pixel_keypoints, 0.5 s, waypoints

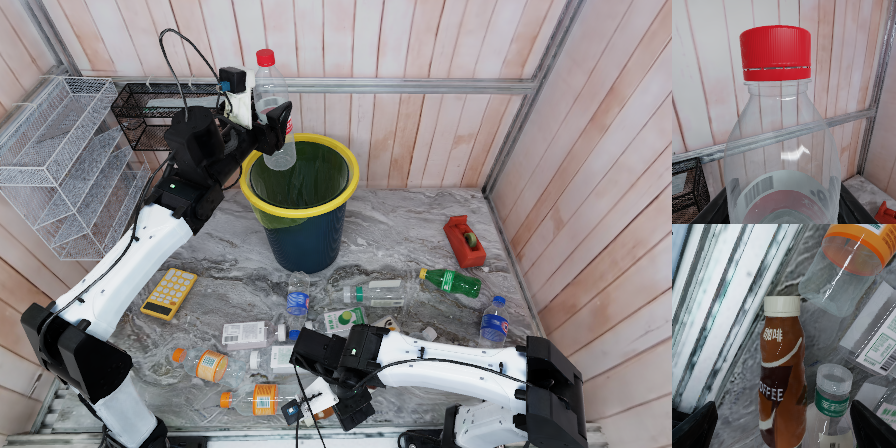R -1 334 724, -16 60 79, -50 -74 46, 91. L -118 -220 669, 46 -76 46, 88 37 -29, 61. Camera 874, 1 -64 -77

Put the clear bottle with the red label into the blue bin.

R503730533501790534475713524 L400395520450333515425321504
